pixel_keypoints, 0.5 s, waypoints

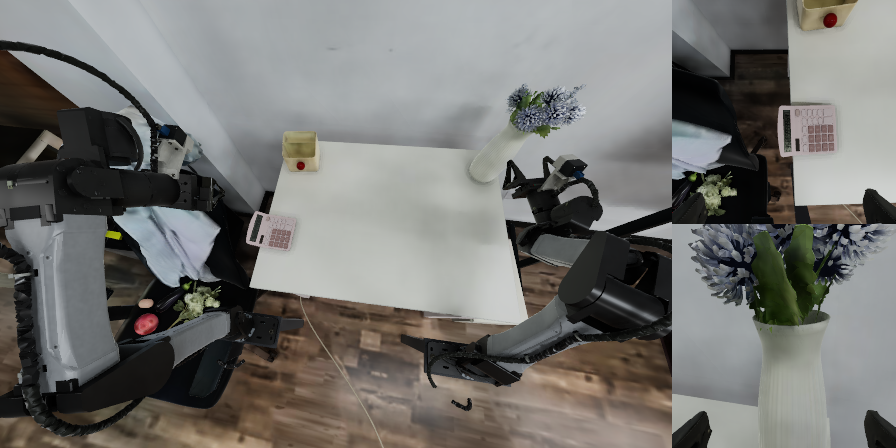R 520 -165 621, -9 -95 30, 100 -10 -2, 93. L -296 -72 500, 11 -12 99, 99 13 -10, 93. Camera 741, -7 -39 -92

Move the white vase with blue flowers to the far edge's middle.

R694431568660379566700374566
